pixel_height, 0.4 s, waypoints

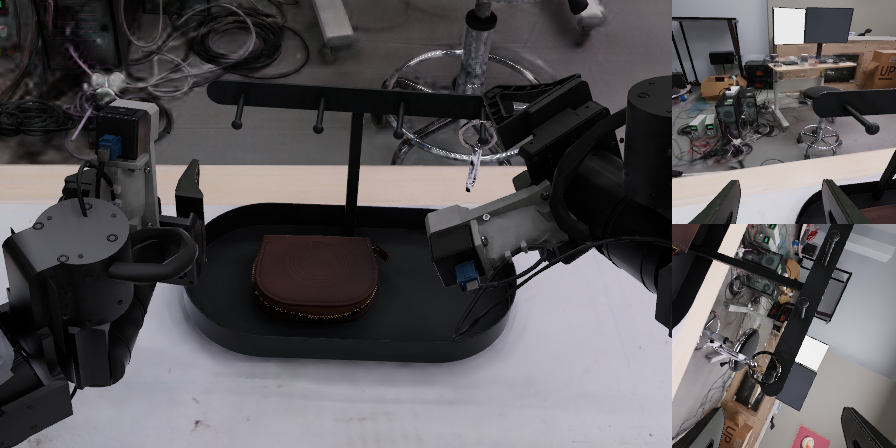R 154 489 548, -40 30 87, -41 -90 12, 79. L -116 548 565, 13 5 99, 99 1 -13, 56. Camera 699, 3 73 68, 100 -4 0

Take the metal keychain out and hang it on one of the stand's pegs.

R529167206497500499513 L158171151
